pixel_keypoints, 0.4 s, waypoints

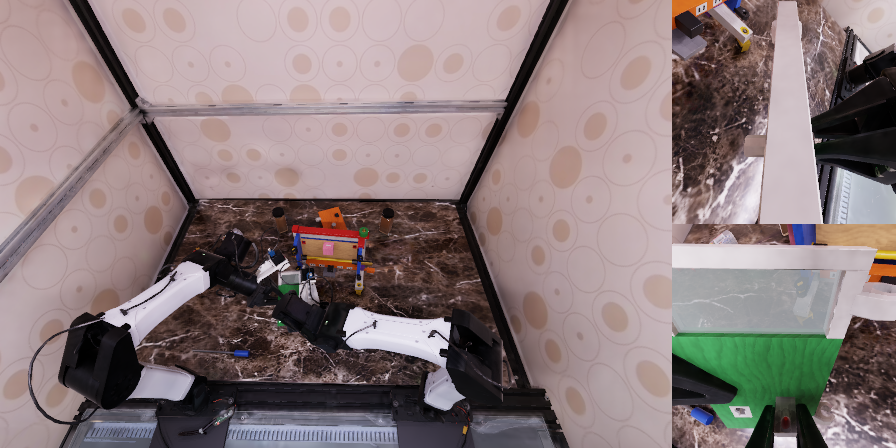R -93 221 771, -32 -2 95, 95 -1 32, 14. L -145 202 774, 78 47 41, 31 27 -91, 8. Camera 885, -1 -64 -77

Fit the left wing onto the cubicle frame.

R476645498456624495474621501 L406586500448614505446609496
